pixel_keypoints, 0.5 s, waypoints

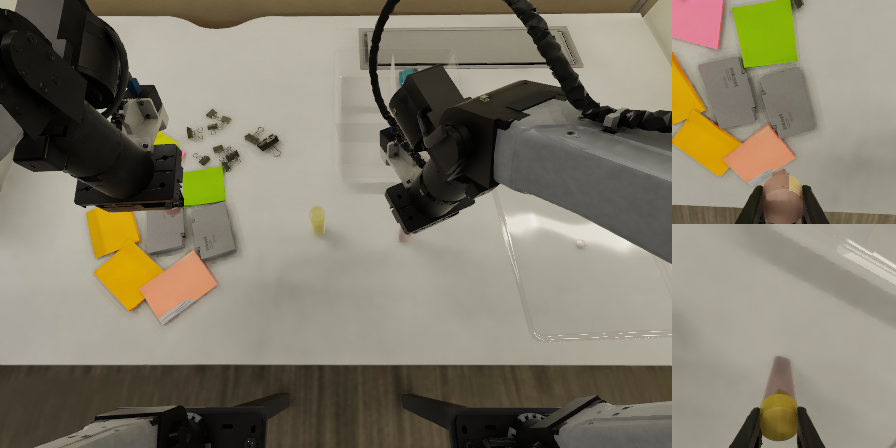R 116 -11 510, -6 29 96, 90 -39 17, 24. L -219 -30 433, -1 26 97, 100 -5 2, 25. Camera 541, -1 -41 -91

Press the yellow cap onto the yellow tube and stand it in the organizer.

R612420408575484431587476423 L272404500340465500325466501
